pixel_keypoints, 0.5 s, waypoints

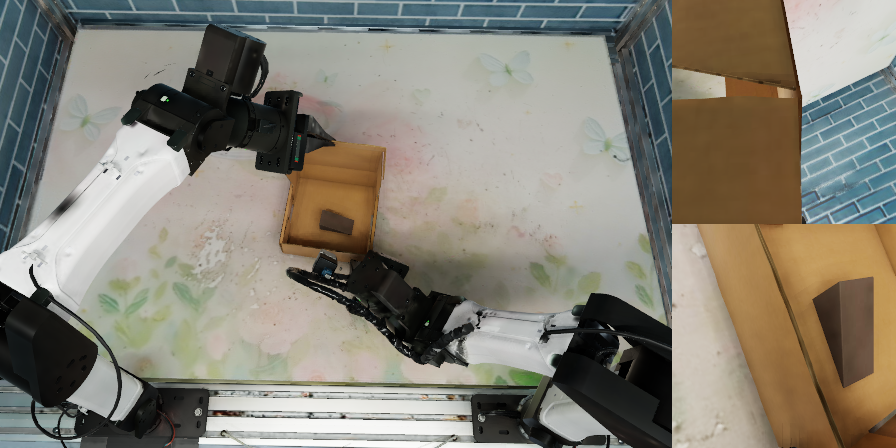R 34 70 847, -37 -34 87, 46 -88 -15, 0. L -14 -113 692, 73 5 68, 12 -99 -5, 2. Camera 839, 0 -36 -93

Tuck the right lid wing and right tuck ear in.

R551610499516569499522554499 L415402502490396497489415501
